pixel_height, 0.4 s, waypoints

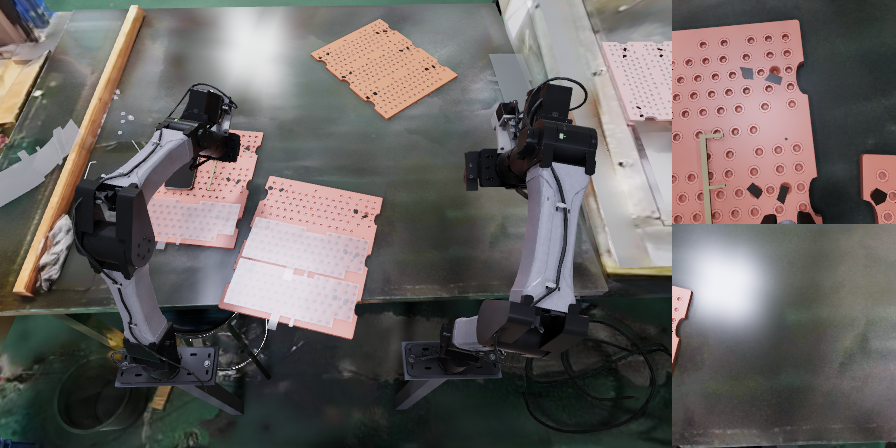R 302 626 475, 0 88 47, 100 0 1, 92. L -261 792 680, 11 82 56, 98 0 -19, 11. Camera 932, 1 86 51, 100 -1 0

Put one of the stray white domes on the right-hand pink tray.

R492176307 L285177125496538502497
